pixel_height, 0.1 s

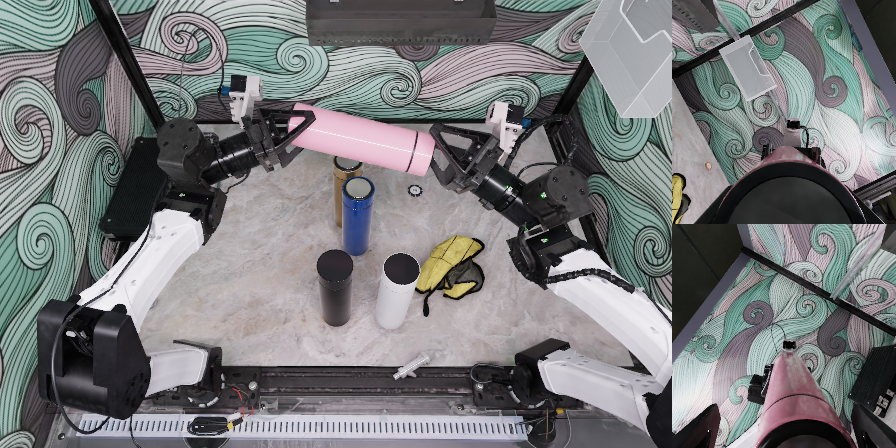R 141 450 447, -79 -30 53, 2 85 52, 88. L -50 448 476, 93 -16 34, 2 -89 -46, 65. Camera 858, -1 83 55, 100 1 0

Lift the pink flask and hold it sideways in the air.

R430155387505471479501 L306126409500499498482
